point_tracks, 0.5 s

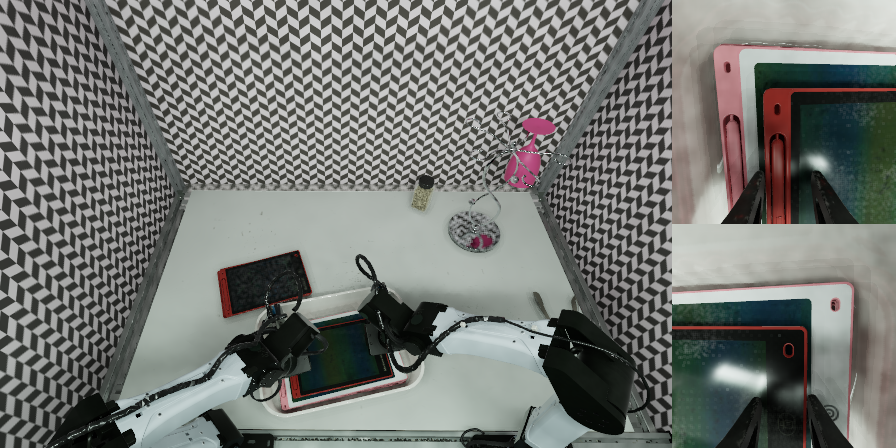R 94 264 871, -22 32 92, 96 -8 26, 33. L -97 299 839, 10 29 95, 96 -28 -2, 31. Camera 882, 0 -63 -77
0: (395.8, 335.1, 0.761)
1: (366.0, 339.6, 0.864)
2: (387.2, 335.9, 0.878)
10: (279.7, 361.3, 0.724)
11: (303.8, 354.9, 0.838)
12: (281.7, 361.2, 0.839)

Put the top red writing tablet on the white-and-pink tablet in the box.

0: (389.7, 336.2, 0.758)
1: (354.8, 340.1, 0.855)
2: (375.2, 336.9, 0.874)
10: (285.2, 356.9, 0.725)
11: (312.5, 347.1, 0.837)
12: (291.7, 353.7, 0.843)
